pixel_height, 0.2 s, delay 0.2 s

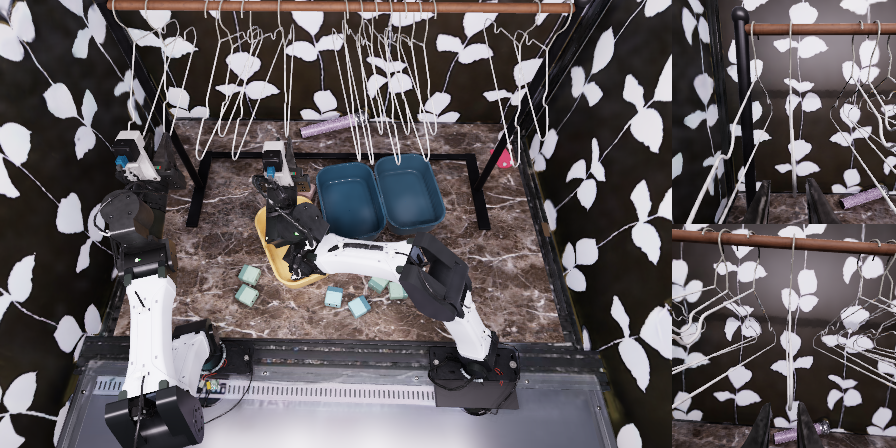R -100 581 505, 0 -29 96, 100 -4 -1, 19. L -331 555 495, -2 -21 98, 100 0 2, 25. Camera 961, 0 87 49, 100 0 0

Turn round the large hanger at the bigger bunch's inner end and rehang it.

R288177401497487505501 L154169402503499498500
